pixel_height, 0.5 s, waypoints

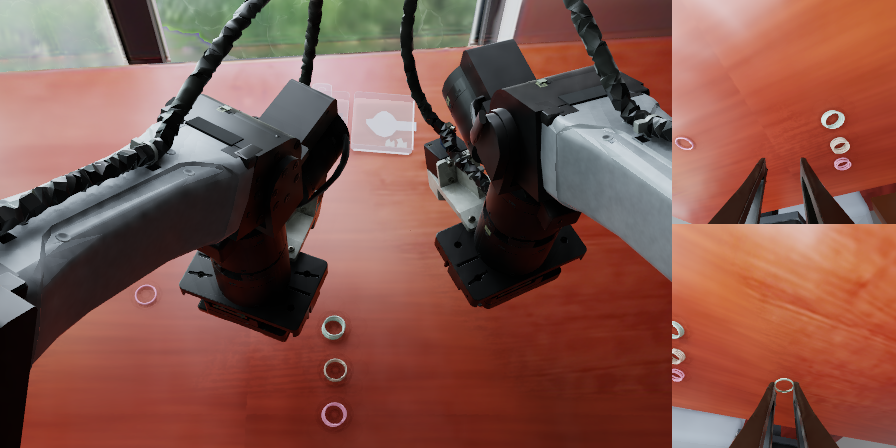R 134 640 304, 0 100 2, 90 -1 43, 20. L -64 655 282, 0 100 -1, 93 -1 -37, 35. Camera 696, 0 87 50, 100 0 0

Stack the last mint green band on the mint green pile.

R356285065500507502496 L129265054503515500501
